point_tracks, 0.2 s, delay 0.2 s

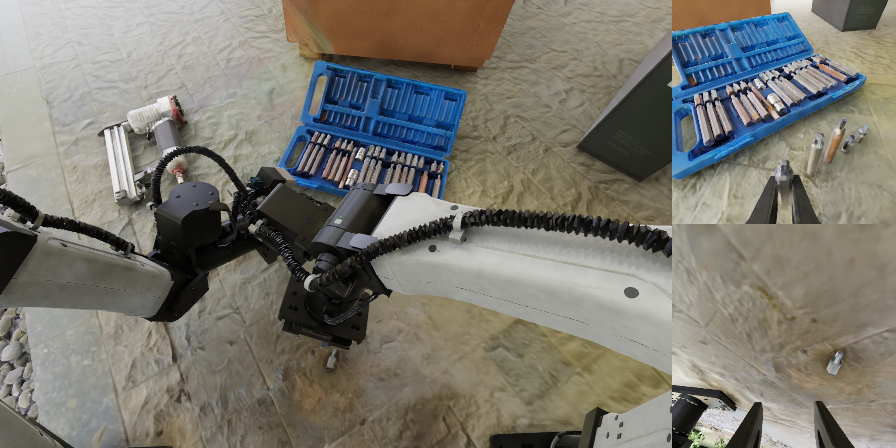R -34 151 466, -28 66 70, 95 32 8, 35. L -63 -23 573, 72 -36 59, 64 68 -36, 10. Camera 549, 0 -50 -87
0: (335.0, 289.2, 0.382)
1: (291.2, 329.3, 0.464)
2: (330.0, 341.2, 0.468)
10: (233.6, 238.5, 0.502)
11: (303.5, 216.6, 0.567)
12: (292.6, 204.5, 0.578)

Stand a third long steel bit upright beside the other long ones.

0: (342.9, 297.7, 0.399)
1: (306.2, 342.2, 0.480)
2: (344.6, 354.1, 0.478)
10: (243.2, 234.3, 0.515)
11: (310.6, 209.9, 0.575)
12: (303.7, 201.9, 0.583)
